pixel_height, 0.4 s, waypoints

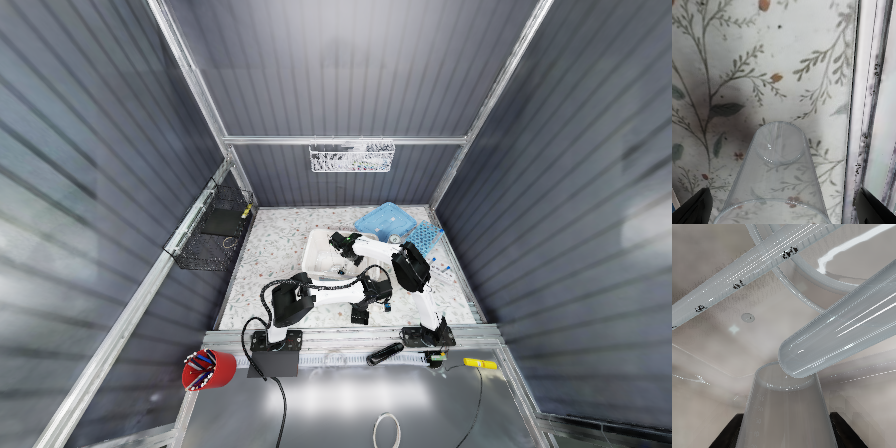R 94 853 475, 22 91 34, -81 -3 58, 50. L 93 842 222, 0 100 0, -9 0 -100, 86. Camera 902, 0 77 63, 100 0 0

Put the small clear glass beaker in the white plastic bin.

R356259043498499497496 L359310060500500500501
